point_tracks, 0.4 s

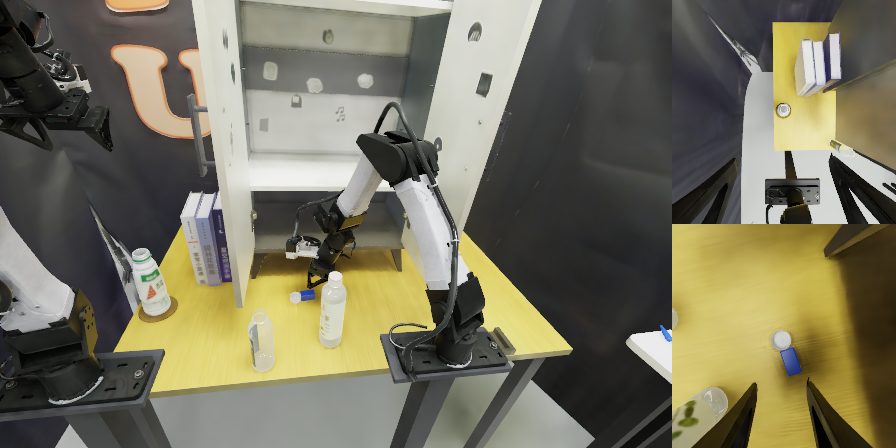R -71 160 875, -48 75 46, 6 -49 87, 48. L -464 -143 539, -11 53 84, 99 -3 14, 92. Camera 683, 7 -85 -52
0: (331.0, 249.7, 0.820)
1: (310.1, 286.8, 0.846)
2: (313.2, 271.6, 0.905)
10: (26.7, 82.3, 0.438)
11: (111.7, 144.4, 0.547)
12: (42.4, 143.8, 0.531)

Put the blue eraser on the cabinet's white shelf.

0: (331.0, 253.8, 0.855)
1: (310.7, 291.0, 0.869)
2: (308.4, 275.9, 0.925)
10: (26.7, 82.2, 0.438)
11: (111.8, 144.3, 0.547)
12: (42.4, 143.8, 0.531)
